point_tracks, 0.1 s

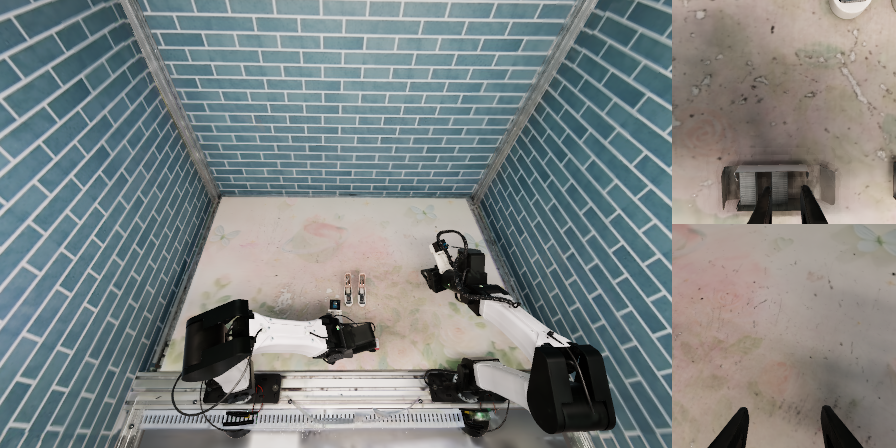R 306 151 897, -27 -10 96, 94 -25 24, 49. L -5 349 820, 0 33 94, 100 3 -1, 20. Camera 884, 1 -63 -77
0: (455.7, 281.4, 0.782)
1: (421.3, 273.6, 0.889)
2: (439.4, 267.4, 0.905)
10: (333.8, 345.2, 0.707)
11: (341.1, 342.1, 0.820)
12: (327.6, 341.6, 0.820)

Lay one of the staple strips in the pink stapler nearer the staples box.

0: (455.7, 281.3, 0.782)
1: (421.3, 273.5, 0.889)
2: (439.3, 267.3, 0.905)
10: (334.1, 345.5, 0.715)
11: (340.4, 343.1, 0.827)
12: (327.1, 342.4, 0.827)
